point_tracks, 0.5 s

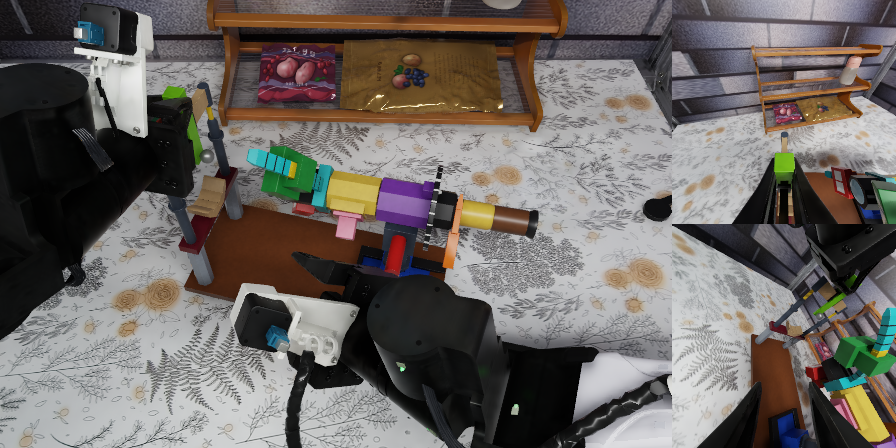R -37 58 500, -66 -36 66, 37 -92 -13, 50. L -151 -108 503, 22 -60 77, 97 18 -14, 17. Camera 590, 1 -59 -81
0: (390.4, 353.7, 0.421)
1: (282.8, 320.1, 0.505)
2: (310.0, 252.3, 0.495)
10: (102.6, 177.5, 0.411)
11: (192.3, 112.0, 0.501)
12: (155.9, 106.0, 0.506)

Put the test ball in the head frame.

0: (390.3, 353.6, 0.421)
1: (283.0, 319.9, 0.505)
2: (309.9, 252.4, 0.495)
10: (103.8, 182.2, 0.416)
11: (186.0, 119.6, 0.509)
12: (166.1, 116.3, 0.512)
